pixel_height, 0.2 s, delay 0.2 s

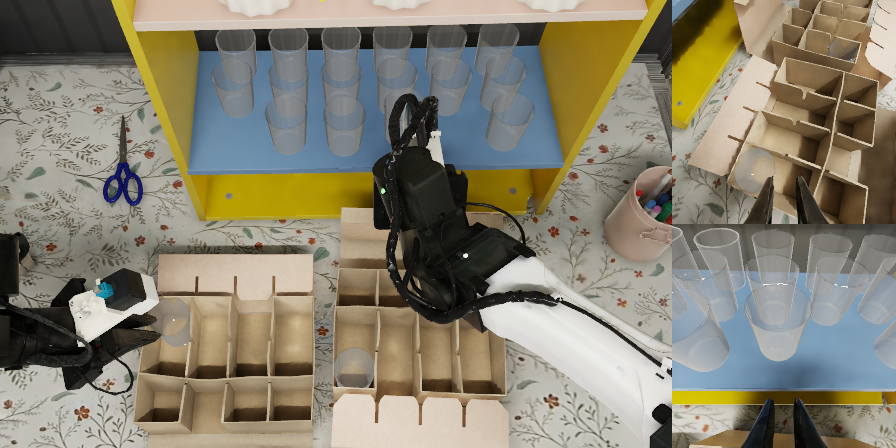R 93 682 428, -1 51 86, 100 -3 2, 14. L -217 721 235, 69 67 28, 35 3 -94, 15. Camera 869, 0 89 46, 100 0 0

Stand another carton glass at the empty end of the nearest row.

R411163195503500502499 L151337102496510496499
